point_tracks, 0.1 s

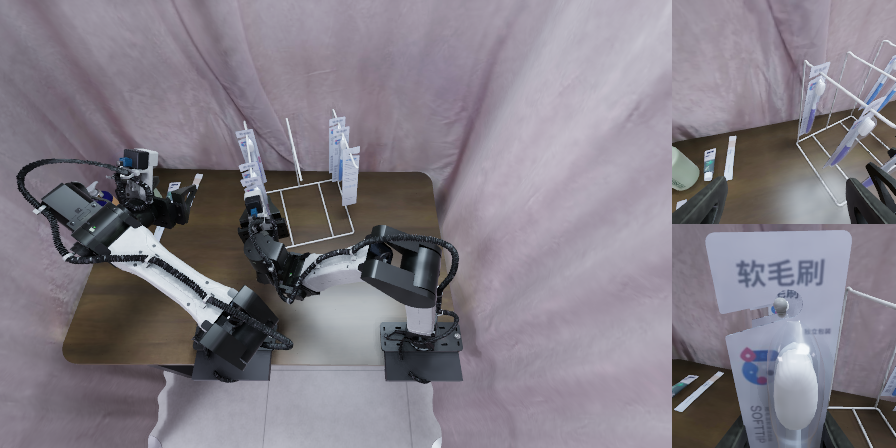R -177 -49 800, -23 -84 50, 97 -22 9, 41. L -330 -77 697, 24 -59 77, 96 23 -13, 80. Camera 907, 1 -50 -87
0: (266.6, 247.6, 0.740)
1: (246.7, 205.5, 0.797)
2: (272.7, 200.0, 0.803)
10: (131.5, 220.0, 0.604)
11: (195.7, 191.2, 0.691)
12: (151.0, 180.5, 0.704)

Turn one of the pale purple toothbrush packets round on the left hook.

0: (267.1, 245.6, 0.746)
1: (245.5, 204.8, 0.802)
2: (269.9, 198.5, 0.808)
10: (131.5, 220.0, 0.604)
11: (195.7, 191.2, 0.691)
12: (150.9, 180.5, 0.704)
